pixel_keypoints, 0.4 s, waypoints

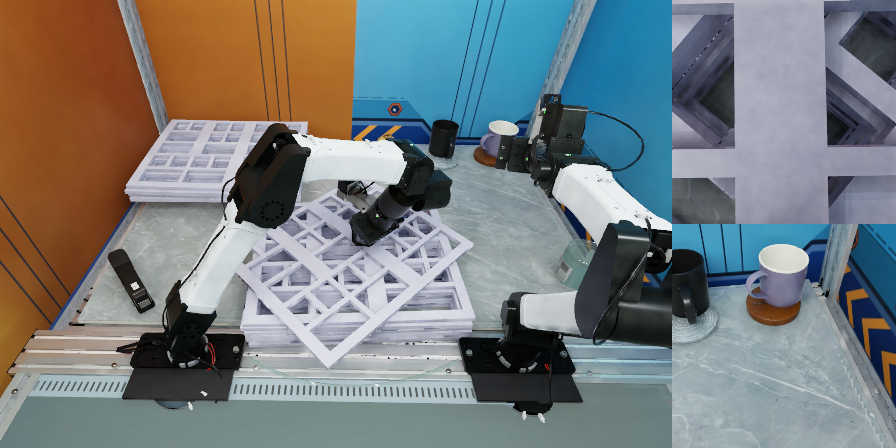R 405 -152 824, 24 -30 92, 97 14 -20, 93. L 56 27 850, -33 43 84, 73 -44 51, 32. Camera 676, 1 -74 -67

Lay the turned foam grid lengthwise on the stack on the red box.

R706405500663388500720396500 L552452474530491468523497487
